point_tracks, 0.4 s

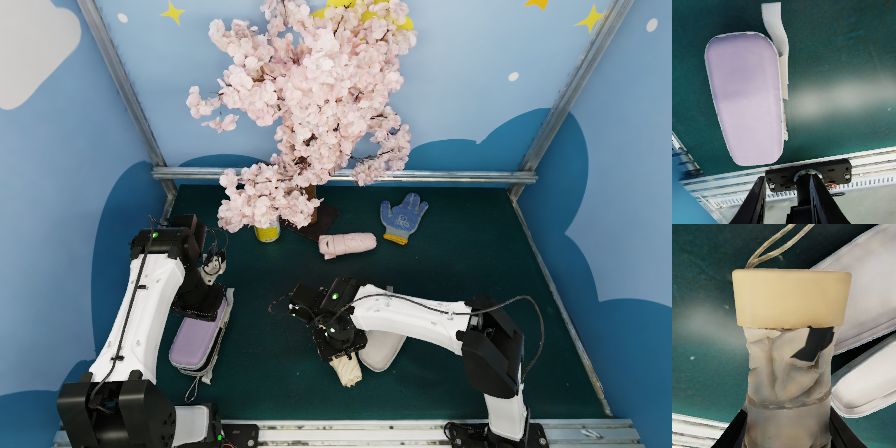R 7 285 820, -1 60 80, 93 -29 23, 49. L -273 189 755, -3 63 77, 98 17 -11, 31. Camera 891, 3 -63 -78
0: (340.1, 330.4, 0.725)
1: (324.8, 355.8, 0.812)
2: (353.2, 344.4, 0.828)
10: (188.3, 286.0, 0.662)
11: (216.3, 317.5, 0.752)
12: (193.4, 312.5, 0.757)

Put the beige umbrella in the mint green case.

0: (350.2, 308.7, 0.733)
1: (333.8, 327.5, 0.832)
2: (361.1, 328.4, 0.832)
10: (188.3, 286.1, 0.662)
11: (216.1, 317.4, 0.752)
12: (193.5, 312.6, 0.757)
